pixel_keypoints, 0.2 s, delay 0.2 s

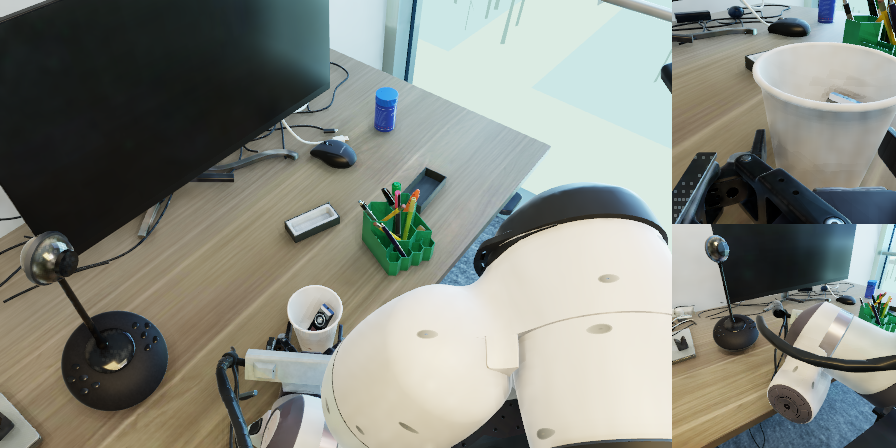R -34 174 893, 8 -55 83, 100 6 -6, 82. Camera 842, 0 -66 -75

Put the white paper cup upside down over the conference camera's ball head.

R472735512453649513509655513
